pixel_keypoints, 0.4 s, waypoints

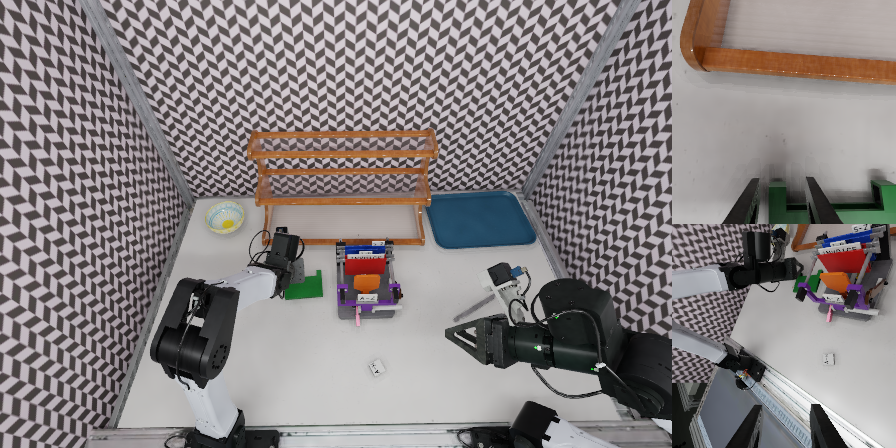R 203 181 583, -71 8 70, 70 9 70, 35. L -135 124 985, -2 2 100, 100 -7 3, 33. Camera 875, -2 -63 -77

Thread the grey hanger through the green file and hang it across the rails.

R701678500612665497629658503 L447579507463572506441574505
